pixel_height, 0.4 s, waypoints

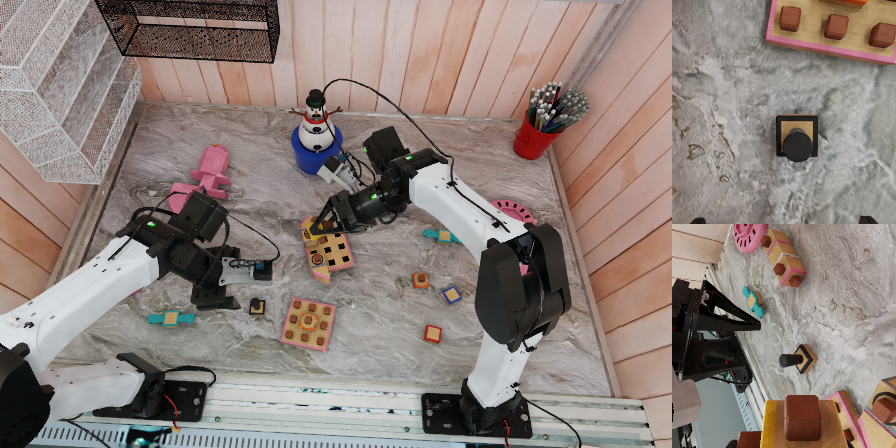R -13 681 384, -81 55 -19, 45 79 41, 42. L -176 754 290, 35 94 3, 0 3 -100, 65. Camera 853, 2 86 50, 100 -2 0

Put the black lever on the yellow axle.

R322229172500500500488 L244299067496501501499
